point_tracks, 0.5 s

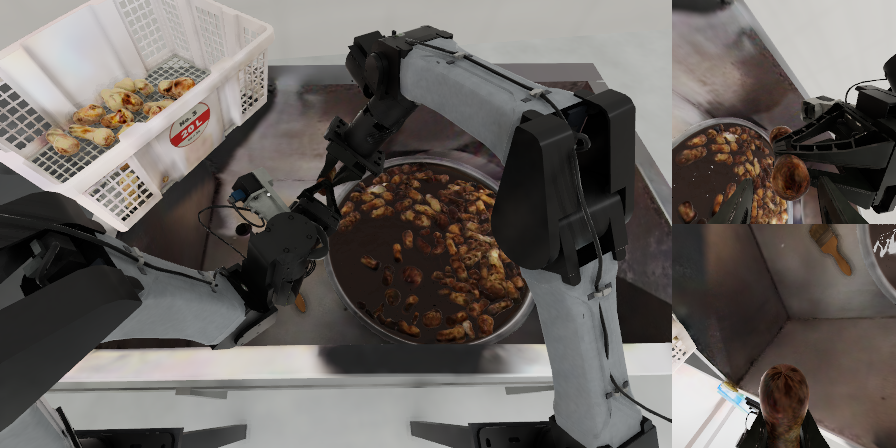R -15 -74 595, -58 57 59, 80 54 26, 19. L -28 -48 569, 26 -70 67, 56 -46 -70, 46. Camera 552, 1 -47 -88
0: (372.5, 128.0, 0.524)
1: (317.4, 173.0, 0.590)
2: (336.2, 186.5, 0.600)
10: (293.2, 250.0, 0.489)
11: (329.6, 183.0, 0.546)
12: (308.2, 204.1, 0.592)

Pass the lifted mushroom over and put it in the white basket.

0: (372.5, 128.0, 0.524)
1: (317.8, 173.3, 0.590)
2: (335.9, 186.3, 0.600)
10: (296.2, 243.8, 0.496)
11: (330.7, 179.4, 0.555)
12: (311.3, 198.4, 0.596)
